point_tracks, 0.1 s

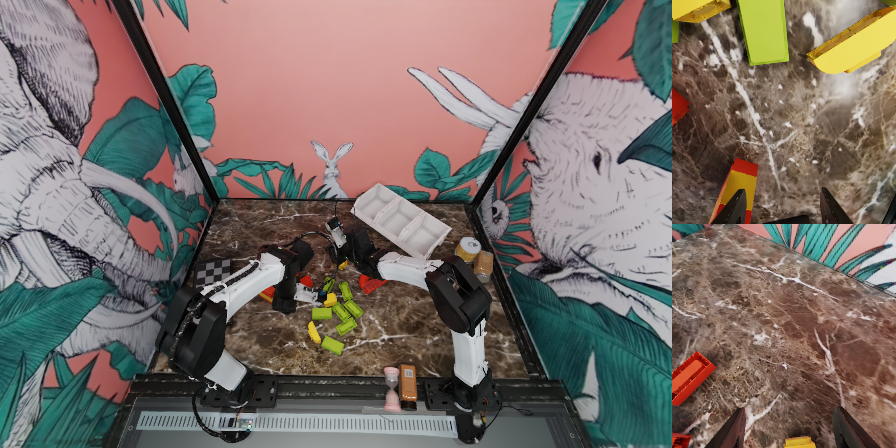R -13 69 950, -53 -16 83, 78 -48 40, 56. L -147 245 830, -9 65 75, -5 75 -66, 46. Camera 894, 1 -63 -77
0: (352.3, 252.4, 0.850)
1: (323.7, 249.5, 0.935)
2: (340.7, 238.3, 0.965)
10: (285.9, 285.2, 0.740)
11: (286.0, 314.7, 0.808)
12: (289.6, 294.3, 0.852)

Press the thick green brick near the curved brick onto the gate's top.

0: (352.3, 252.4, 0.850)
1: (323.8, 249.4, 0.935)
2: (340.5, 238.4, 0.965)
10: (297.0, 295.0, 0.722)
11: (297.9, 323.3, 0.793)
12: (302.4, 302.3, 0.835)
